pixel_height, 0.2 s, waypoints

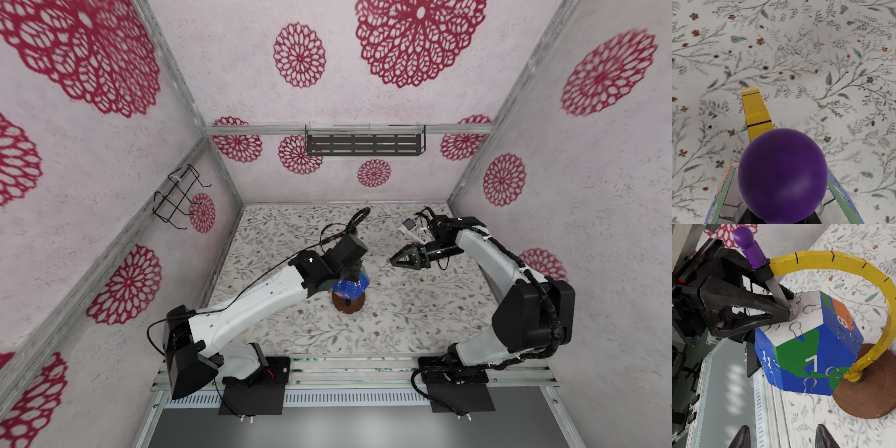R 178 555 311, -94 31 -13, 15 73 66, 36. L 44 573 318, 32 76 57, 93 -13 -36, 23. Camera 799, 0 77 64, 100 0 0

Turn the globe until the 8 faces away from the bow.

R394262244500500500500 L353263225501507498477
